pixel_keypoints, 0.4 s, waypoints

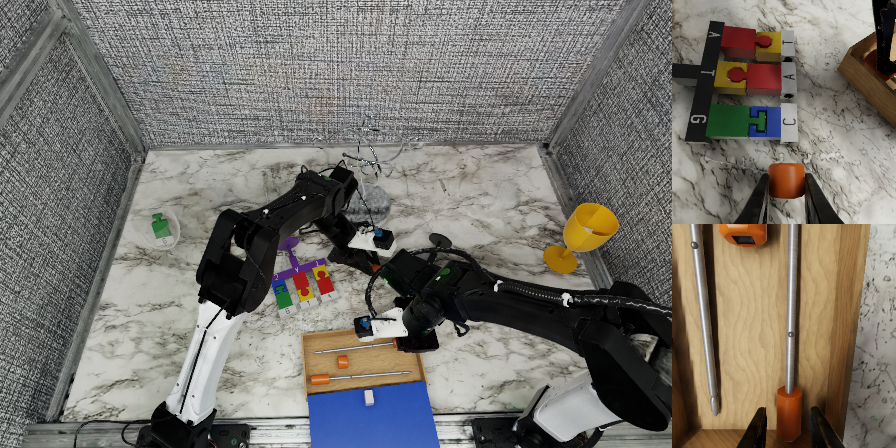R 128 230 821, -22 58 79, -12 -81 57, 29. L 78 93 899, 62 68 38, -48 72 -50, 23. Camera 844, 0 -57 -82

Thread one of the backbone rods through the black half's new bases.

R585640514564690516560659511 L502508500533569507538558494
